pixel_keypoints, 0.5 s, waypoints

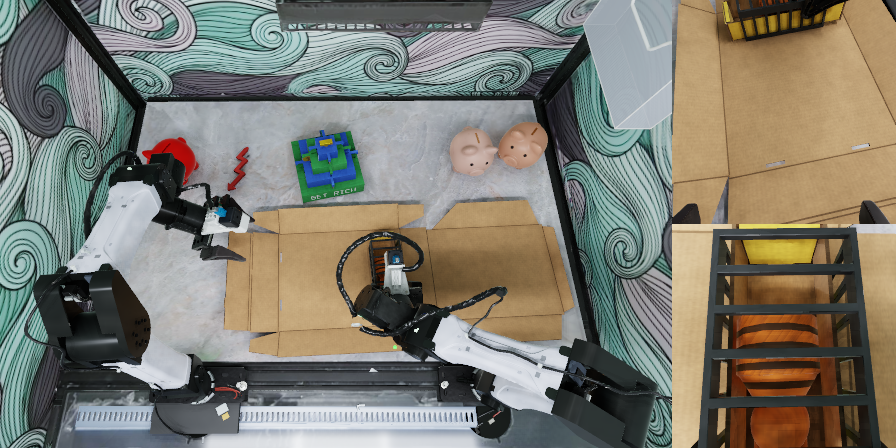R 122 140 851, -3 -27 96, 100 -5 2, 69. L -192 30 782, 75 33 58, -13 93 -36, 79. Camera 893, 0 -35 -94

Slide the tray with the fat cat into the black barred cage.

R564630503544590503565589502 L352493498403558495413487499
